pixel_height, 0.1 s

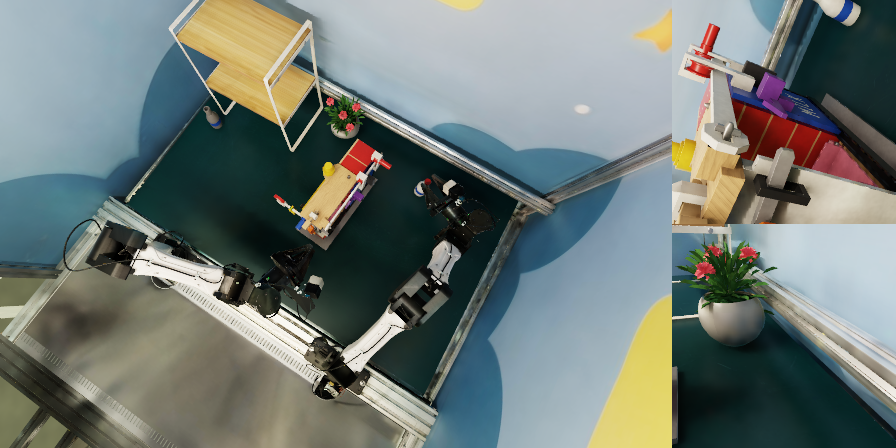R 292 894 319, -57 2 82, 82 -4 57, 40. L -69 825 103, 70 21 68, 18 87 -46, 17. Camera 1007, 1 98 21, 100 -1 0

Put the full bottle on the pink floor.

R428185086496502504501 L309251181500500500499
